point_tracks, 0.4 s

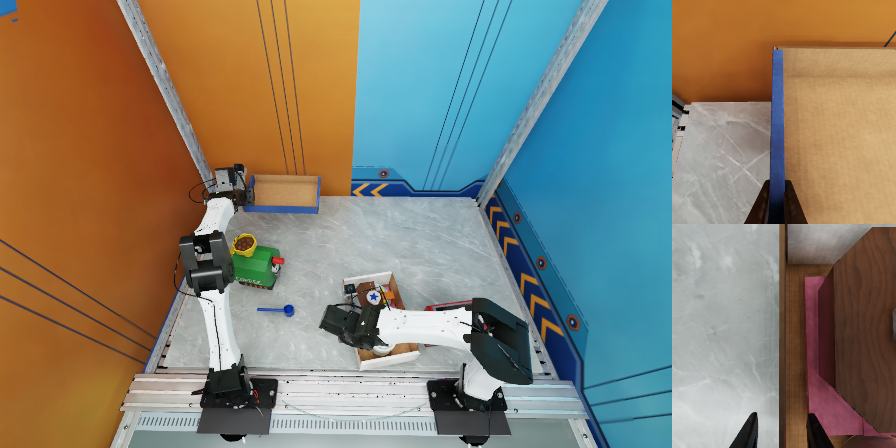R 46 295 822, -8 21 97, 99 -13 11, 31. L -341 -111 1059, 1 -18 98, 100 1 -1, 9. Camera 882, 0 -64 -77
0: (357.8, 329.6, 0.705)
1: (343.2, 324.5, 0.820)
2: (359.9, 321.6, 0.825)
10: (235.3, 197.6, 0.941)
11: (250.6, 194.9, 1.058)
12: (243.1, 194.8, 1.059)

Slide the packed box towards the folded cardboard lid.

0: (357.9, 329.6, 0.706)
1: (343.1, 324.5, 0.820)
2: (360.1, 321.5, 0.825)
10: (233.2, 197.4, 0.939)
11: (247.7, 194.4, 1.057)
12: (242.5, 194.3, 1.057)
